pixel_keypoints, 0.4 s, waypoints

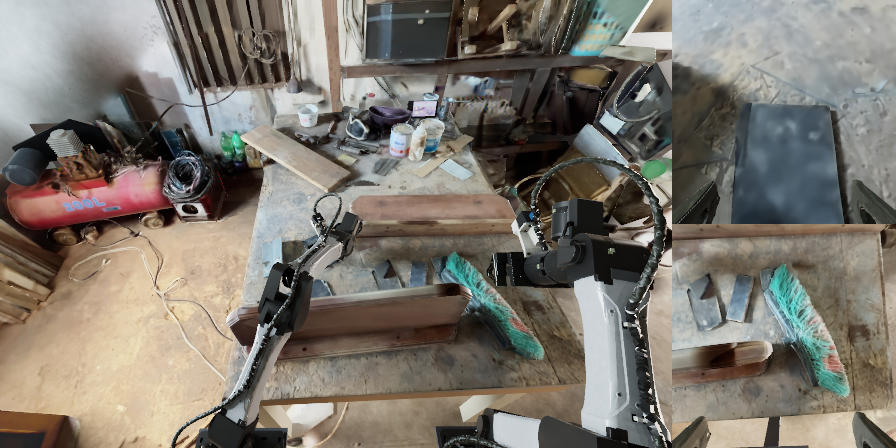R 377 104 652, 0 24 97, 100 1 -1, 93. L -48 76 1063, -38 5 92, 83 -43 36, 91. Camera 872, -2 -67 -75

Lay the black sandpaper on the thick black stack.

L499539513500527513472548510
